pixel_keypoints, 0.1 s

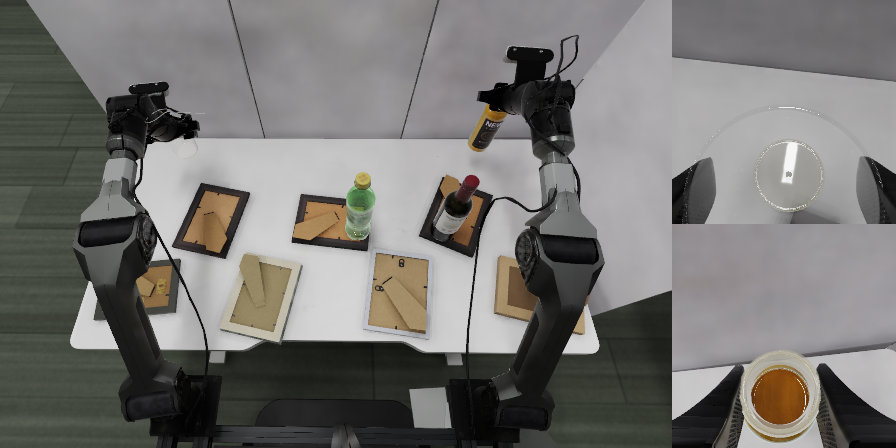R 369 -279 792, 9 -35 93, 99 10 -6, 35. L -387 -218 876, -6 -4 100, 99 -13 5, 75. Camera 848, -1 -44 -90

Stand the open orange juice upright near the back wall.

R679312539647312534668314535 L333351550369367543335372544
